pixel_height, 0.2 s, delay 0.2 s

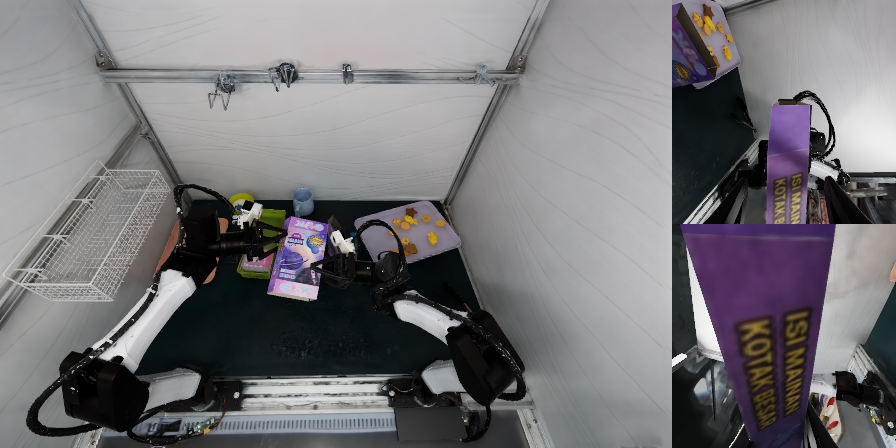R -42 604 349, -98 -18 -3, -18 97 18, 26. L -130 576 419, 96 14 25, 19 -97 -16, 55. Camera 927, 1 78 63, 100 -1 0

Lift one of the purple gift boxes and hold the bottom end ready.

R316258326501517505494 L262239357515484500516
